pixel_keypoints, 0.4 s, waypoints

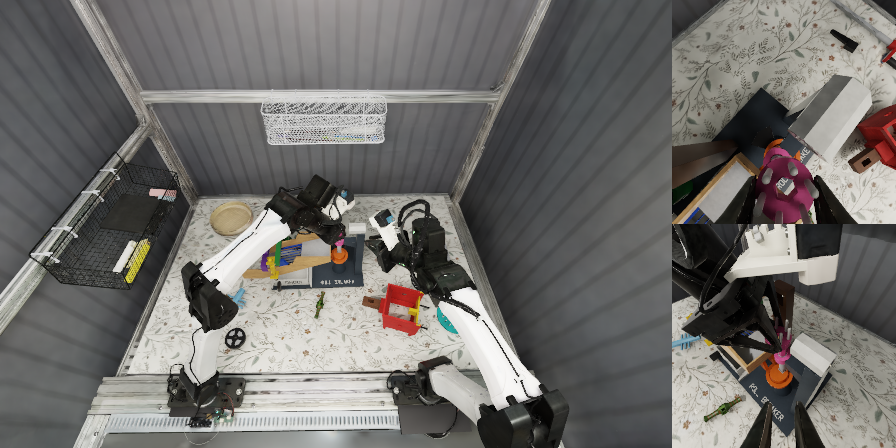R 93 47 739, -64 -24 73, 71 -55 44, 16. L 4 23 821, 45 25 86, 66 55 -51, 38. Camera 894, -1 -63 -78

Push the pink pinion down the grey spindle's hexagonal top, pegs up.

R571548500531531502538522498 L481496506504511518500506494
